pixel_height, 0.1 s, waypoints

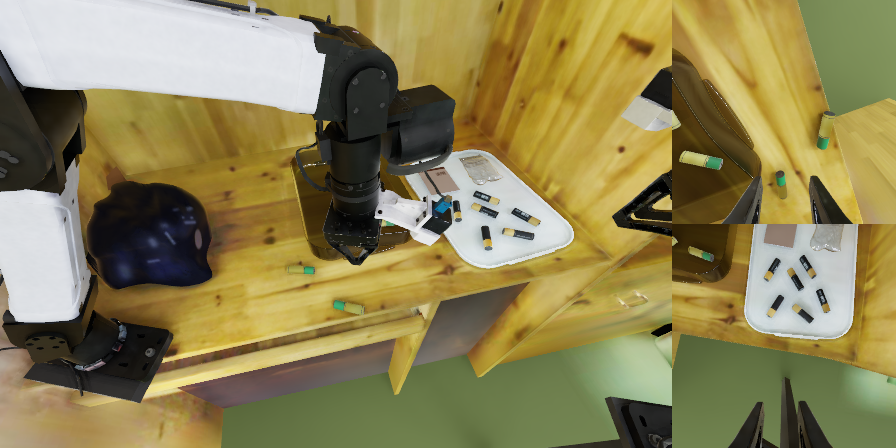R 303 243 206, -17 87 46, 94 0 35, 26. L 7 343 249, 0 100 -4, -20 -4 -98, 36. Camera 439, -6 75 66, 100 7 0

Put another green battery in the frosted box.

R639214197500500500501 L350269098504506499501
